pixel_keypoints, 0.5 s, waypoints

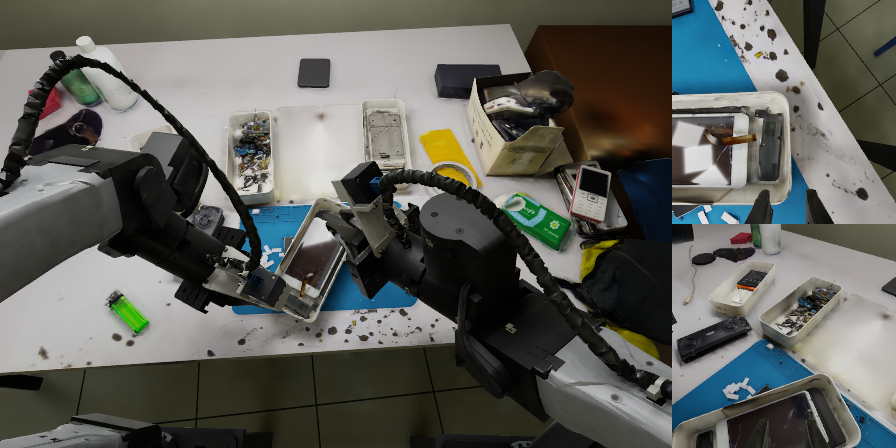R 6 -1 459, -66 -38 65, 70 -63 34, 22. L -100 92 485, 55 52 65, -43 85 -32, 21. Camera 549, -1 -48 -88

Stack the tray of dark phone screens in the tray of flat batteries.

R581564500492517499517483502 L394580585449656570464612571
